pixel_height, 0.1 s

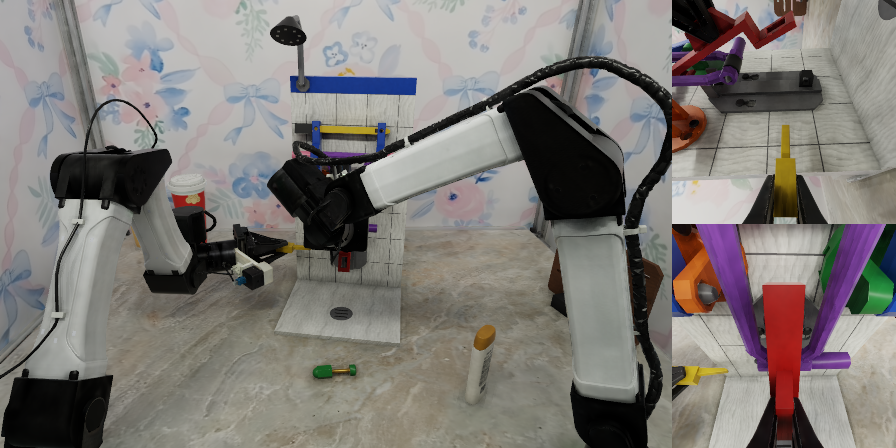R 15 313 686, 16 45 88, 99 -2 -16, 10. L -110 382 758, 93 2 36, -3 100 1, 13. Camera 484, 0 40 92, 100 -1 0

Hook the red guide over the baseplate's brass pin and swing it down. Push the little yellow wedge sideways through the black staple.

R344233167500508498490 L281248102500500500487
